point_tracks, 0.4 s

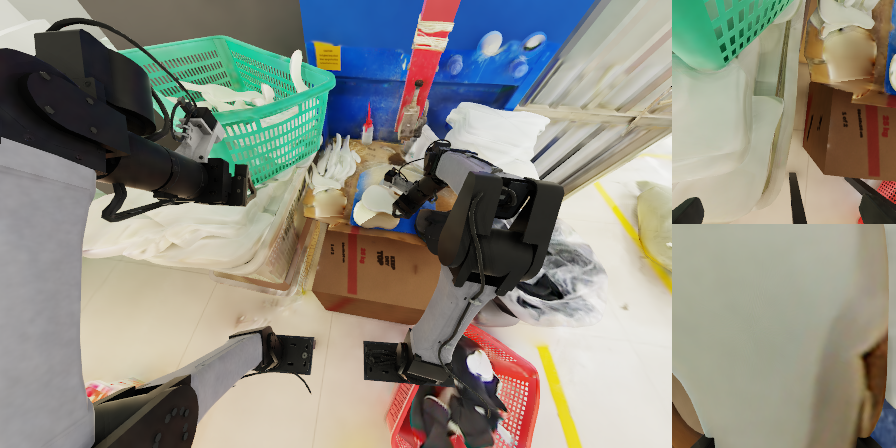R 224 -56 649, -20 33 92, 69 -63 37, 69. L -209 -63 365, 7 3 100, 100 3 -7, 92. Camera 583, -4 -51 -86
0: (422.6, 190.8, 0.538)
1: (393.6, 215.8, 0.633)
2: (408.0, 200.4, 0.666)
10: (169.3, 173.2, 0.245)
11: (256.2, 192.2, 0.361)
12: (201.0, 191.3, 0.369)

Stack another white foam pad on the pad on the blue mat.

0: (425.2, 188.7, 0.543)
1: (395.9, 213.0, 0.639)
2: (410.3, 198.7, 0.670)
10: (169.2, 173.2, 0.245)
11: (256.2, 192.3, 0.361)
12: (201.0, 191.2, 0.369)
